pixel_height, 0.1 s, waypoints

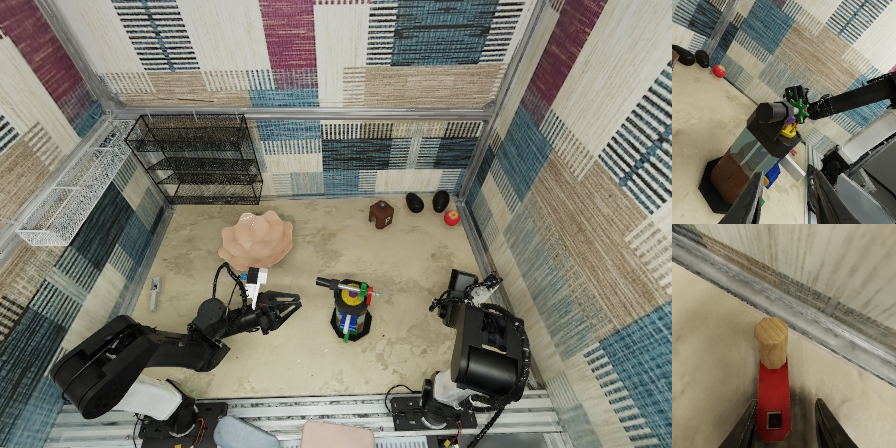R 401 873 408, 62 69 37, 53 -3 -85, 40. L -108 707 343, 95 -10 29, 18 -61 -78, 35. Camera 893, -1 77 64, 100 1 0

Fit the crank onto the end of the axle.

R473303017502497501501 L295302186500500499501
